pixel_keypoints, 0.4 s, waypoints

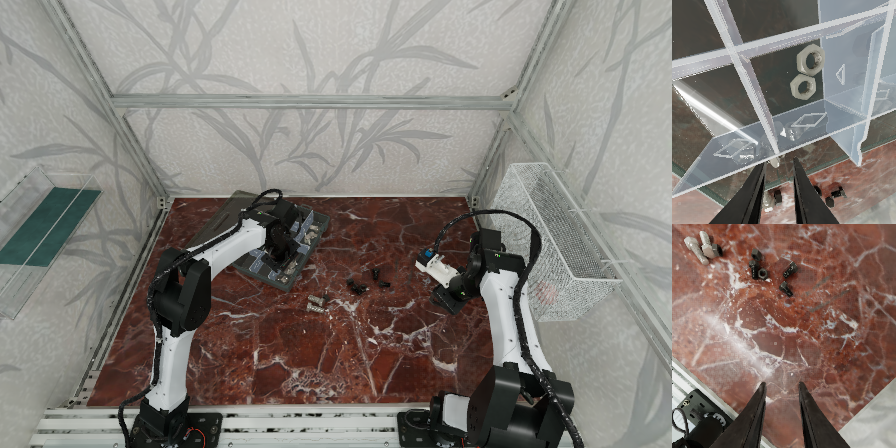R 248 178 805, -26 39 88, 72 -53 45, 31. L -143 120 986, 14 48 87, 62 -73 30, 25. Camera 888, 0 -64 -77

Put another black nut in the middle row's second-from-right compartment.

R631592501595616503605599499 L445526443467540446457550460
